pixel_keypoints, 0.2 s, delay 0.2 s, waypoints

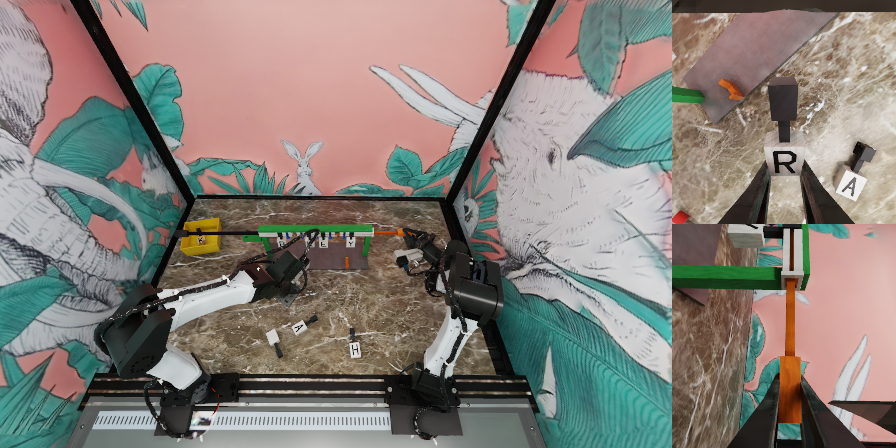R 236 28 929, -63 -60 49, 1 -64 -77, 18. L -151 208 874, 10 26 96, 79 56 -23, 30. Camera 897, 1 -63 -78

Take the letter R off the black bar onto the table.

R597547500568516495570509503 L438595511447627483439614487
